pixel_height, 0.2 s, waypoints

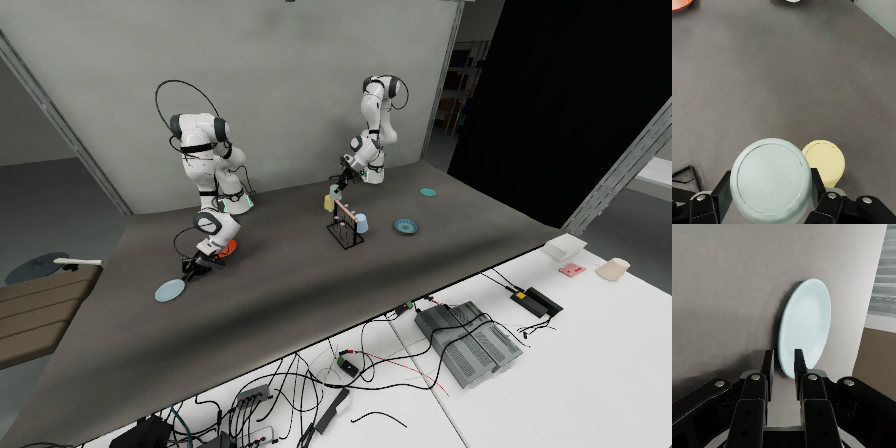R -688 799 616, -64 61 -48, -48 -80 -37, 20. L -3 652 1175, -61 79 1, 1 0 100, 67. Camera 828, 0 62 78, 100 0 0

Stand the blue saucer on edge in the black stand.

R188282011501500499500 L336189176500500500460
